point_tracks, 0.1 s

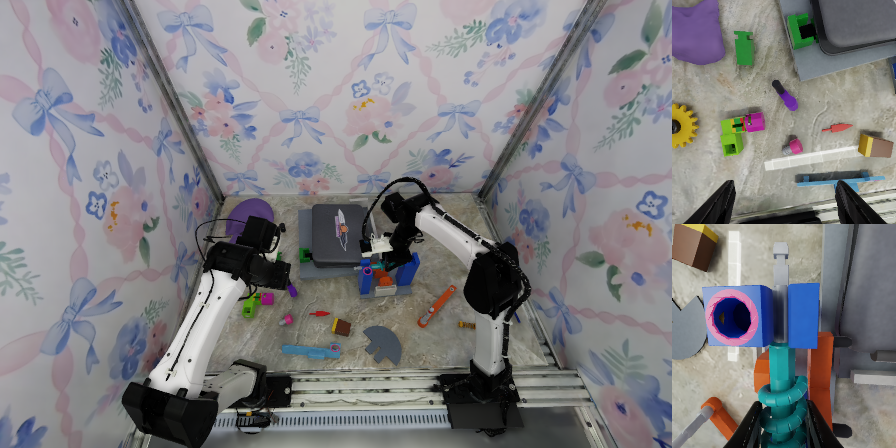R 160 125 874, -25 72 65, -10 -69 72, 32. L -169 139 742, 6 30 95, 99 13 -10, 70. Camera 900, 0 -62 -78
0: (402.5, 237.8, 0.795)
1: (389.0, 270.7, 0.855)
2: (385.2, 257.6, 0.892)
10: (257.8, 269.9, 0.627)
11: (288.9, 278.9, 0.737)
12: (256.3, 273.9, 0.746)

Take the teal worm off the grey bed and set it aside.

0: (402.7, 236.9, 0.792)
1: (388.7, 268.3, 0.857)
2: (385.9, 258.6, 0.884)
10: (257.8, 269.9, 0.627)
11: (288.9, 278.8, 0.737)
12: (256.3, 273.8, 0.746)
